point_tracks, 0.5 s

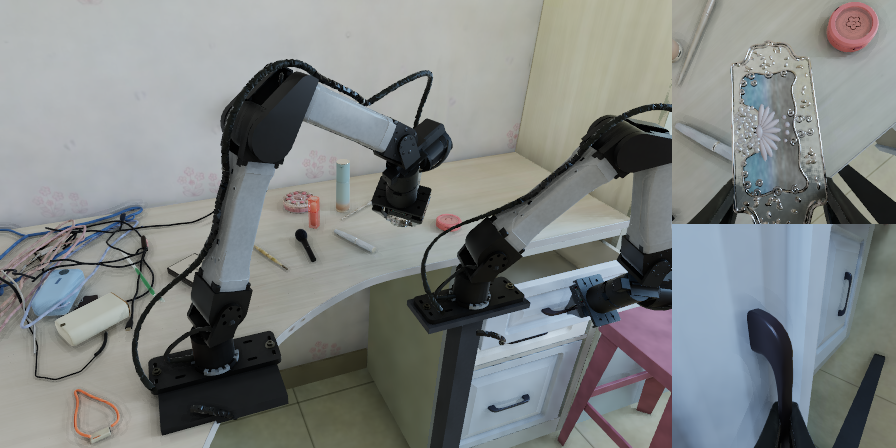R 515 187 1109, -22 38 90, 26 91 -32, 7. L 131 -14 1031, 9 46 88, 93 28 -24, 57. Camera 605, 0 -86 -50
0: (609.7, 295.7, 1.001)
1: (568.6, 303.5, 1.114)
2: (573.8, 315.6, 1.105)
10: (401.8, 186.2, 0.925)
11: (418.9, 222.5, 1.022)
12: (382.4, 212.0, 1.041)

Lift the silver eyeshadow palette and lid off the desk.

0: (672.1, 342.9, 0.886)
1: (620.5, 349.2, 0.997)
2: (625.1, 359.3, 0.990)
10: (369.6, 148.1, 0.884)
11: (401.6, 188.6, 0.967)
12: (381.6, 168.5, 1.003)
